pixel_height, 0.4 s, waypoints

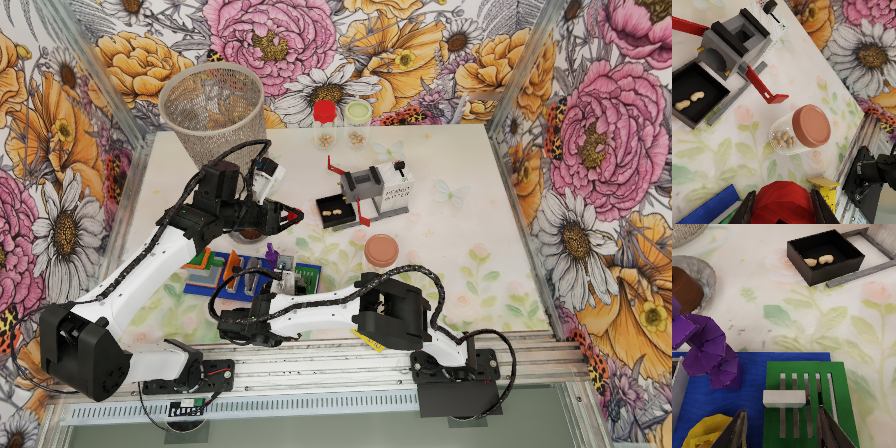R -103 850 341, 12 57 81, 99 1 -15, 44. L -90 697 434, 80 51 31, 58 -56 -59, 34. Camera 937, 0 86 51, 100 0 0

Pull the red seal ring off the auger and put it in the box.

R294276068500500499499 L293215240500500500494
